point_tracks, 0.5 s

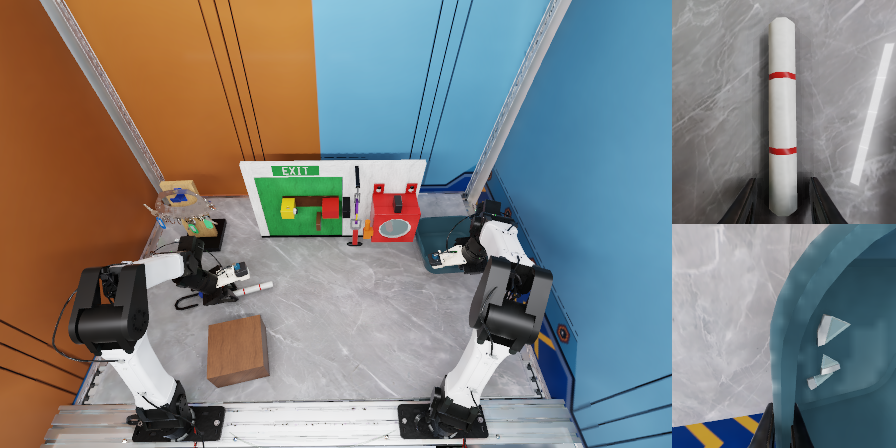R 371 122 939, 5 46 89, -8 -88 46, 11. L -309 209 967, 47 45 76, 28 74 -61, 39. Camera 888, -1 -64 -77
0: (476.4, 249.5, 0.832)
1: (464.0, 270.6, 0.931)
2: (461.2, 260.5, 0.946)
10: (202.1, 281.0, 0.876)
11: (234.5, 301.9, 0.949)
12: (232.8, 285.0, 0.985)

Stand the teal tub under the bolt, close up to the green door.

0: (484.3, 267.9, 0.789)
1: (470.1, 284.3, 0.894)
2: (467.9, 275.9, 0.904)
10: (202.3, 281.3, 0.876)
11: (234.3, 302.2, 0.950)
12: (232.7, 285.6, 0.985)
